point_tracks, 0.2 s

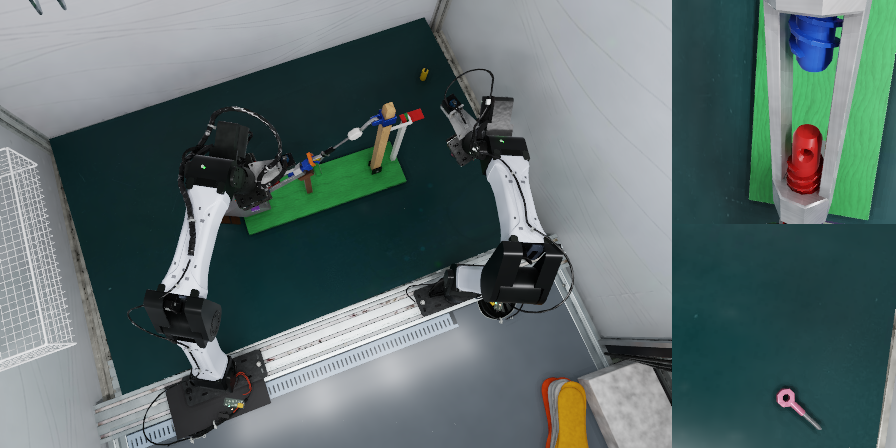R 300 -207 1026, -9 -30 95, 82 -56 -10, 42. L -179 -92 974, 17 -1 98, 40 91 -6, 63. Camera 1093, 0 -25 -97
0: (480.0, 144.2, 0.912)
1: (449.0, 145.9, 1.029)
2: (470.6, 131.1, 1.023)
10: (237.3, 179.5, 0.856)
11: (265.3, 200.7, 0.972)
12: (251.3, 168.0, 0.977)

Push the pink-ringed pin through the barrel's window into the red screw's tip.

0: (481.8, 137.7, 0.930)
1: (452.4, 149.9, 1.049)
2: (469.2, 131.4, 1.047)
10: (237.3, 180.0, 0.855)
11: (266.5, 202.7, 0.969)
12: (253.0, 169.7, 0.977)
